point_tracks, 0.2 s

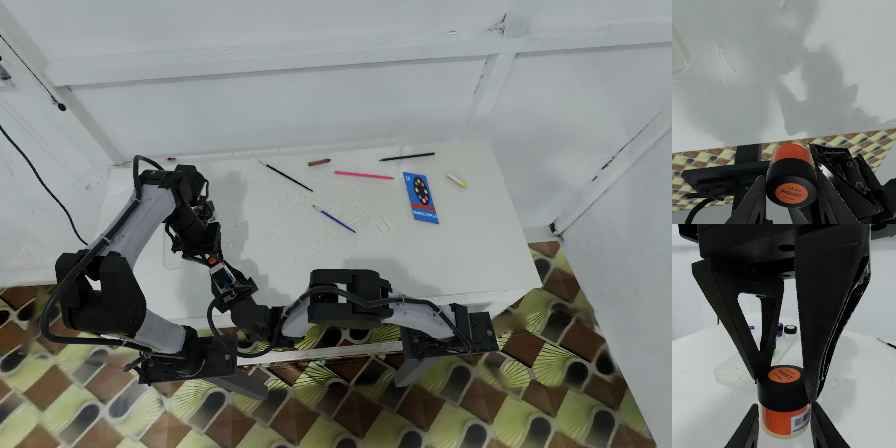R -281 110 930, -59 -70 41, 81 -54 25, 34. L -293 83 912, 19 63 75, 98 -16 -12, 34. Camera 959, -2 -48 -88
0: (243.9, 308.8, 0.881)
1: (209.6, 275.9, 0.924)
2: (229.3, 263.3, 0.937)
10: (187.7, 227.1, 0.822)
11: (223.0, 257.3, 0.909)
12: (201.4, 260.8, 0.915)

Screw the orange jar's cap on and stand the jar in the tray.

0: (243.9, 308.8, 0.881)
1: (215.9, 271.8, 0.928)
2: (223.2, 267.2, 0.933)
10: (189.6, 228.1, 0.826)
11: (219.8, 262.3, 0.907)
12: (205.3, 258.0, 0.924)
